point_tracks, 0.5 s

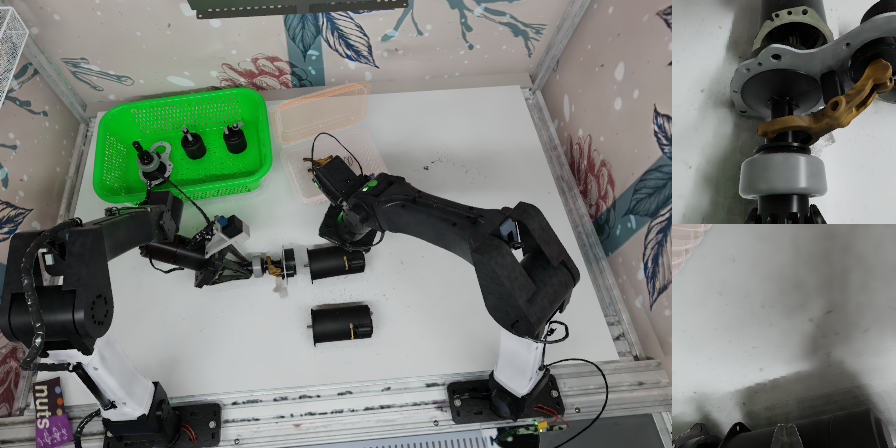R 7 30 876, -23 28 93, 90 42 10, 0. L -185 90 864, 80 32 51, 16 70 -69, 26. Camera 847, -1 -45 -89
0: (355.2, 221.7, 0.764)
1: (334.9, 236.4, 0.875)
2: (343.7, 240.5, 0.877)
10: (186.2, 252.1, 0.803)
11: (244.6, 277.8, 0.848)
12: (244.3, 260.2, 0.879)

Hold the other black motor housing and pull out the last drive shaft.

0: (359.9, 231.6, 0.774)
1: (343.8, 251.4, 0.884)
2: (352.7, 255.1, 0.883)
10: (183.6, 247.7, 0.795)
11: (243.4, 267.8, 0.848)
12: (243.4, 260.0, 0.861)
